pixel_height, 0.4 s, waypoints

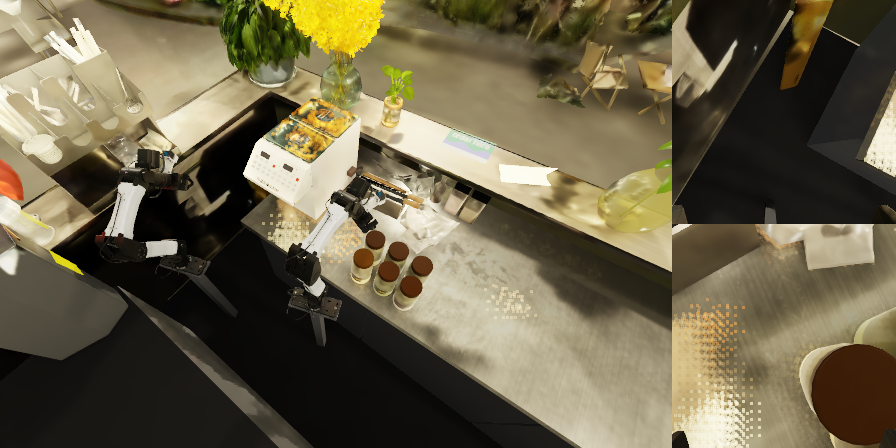R 124 970 658, 42 86 29, 50 4 -86, 94. L -643 944 819, 13 80 58, 99 -5 -14, 94. Camera 1226, 0 84 54, 100 0 0

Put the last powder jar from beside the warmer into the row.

R367216266503498495501 L181182282500500500501
